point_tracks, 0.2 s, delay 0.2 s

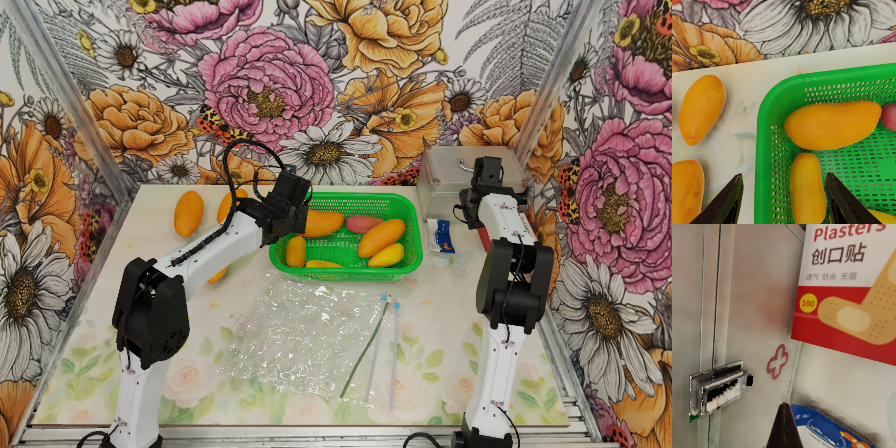R 367 -34 1061, 20 8 98, 17 98 -12, 0. L -122 -26 961, -6 -12 99, 99 13 7, 61. Camera 878, 1 -65 -76
0: (480.0, 205.6, 0.944)
1: (472.3, 207.6, 1.063)
2: (473.9, 214.9, 1.060)
10: (281.9, 218.8, 0.842)
11: (302.4, 215.6, 0.964)
12: (269.0, 211.1, 0.958)

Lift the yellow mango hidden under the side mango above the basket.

0: (480.1, 205.5, 0.944)
1: (472.3, 207.6, 1.063)
2: (473.9, 214.9, 1.060)
10: (302.2, 233.3, 0.841)
11: (313.7, 236.8, 0.966)
12: (280.7, 234.9, 0.952)
